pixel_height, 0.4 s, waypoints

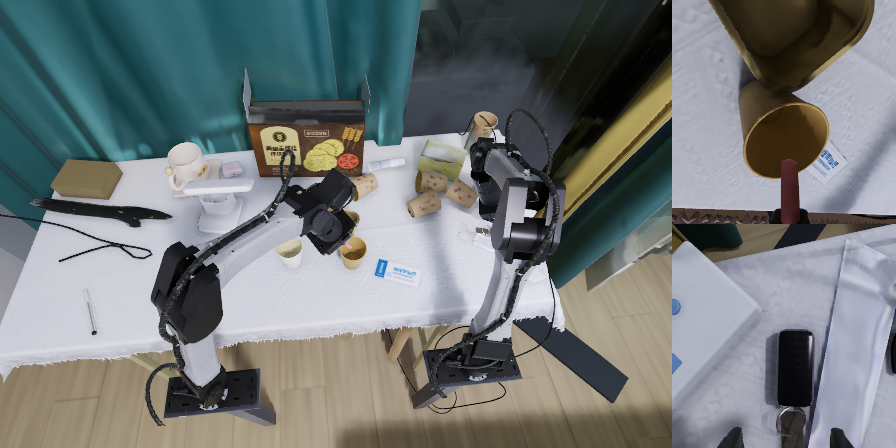R 426 834 547, 48 87 -9, -21 1 -98, 43. L 1 762 435, 32 92 22, 75 -39 53, 7. Camera 914, -2 84 53, 100 2 0

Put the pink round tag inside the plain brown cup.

R502217076498501496499 L343240152500500500495
